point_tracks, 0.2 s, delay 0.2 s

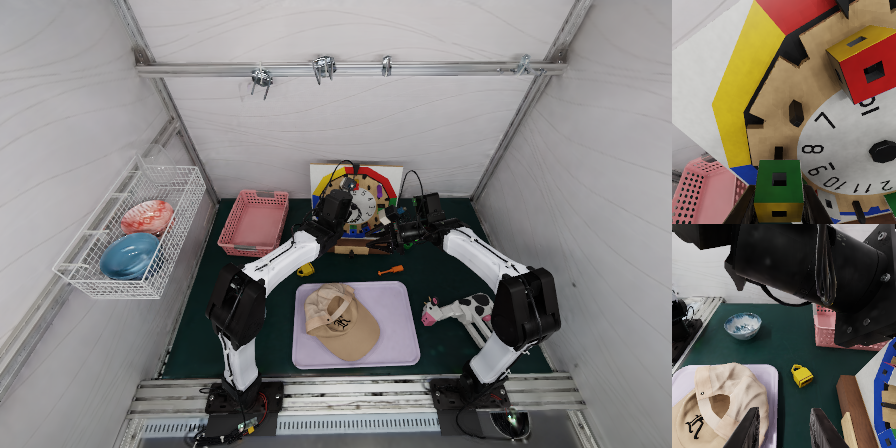R 97 45 783, -97 18 18, -3 -77 64, 35. L -12 -74 869, -2 -49 87, 87 42 26, 25. Camera 881, 0 -64 -77
0: (412.2, 232.2, 0.762)
1: (370.9, 247.5, 0.766)
2: (368.8, 232.2, 0.801)
10: (332.5, 218.7, 0.765)
11: (338.3, 204.0, 0.875)
12: (325.9, 197.7, 0.863)

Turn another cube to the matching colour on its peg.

0: (412.2, 232.3, 0.762)
1: (370.9, 247.6, 0.766)
2: (368.8, 232.2, 0.801)
10: (330.9, 219.9, 0.772)
11: (335.4, 205.2, 0.882)
12: (326.0, 200.2, 0.873)
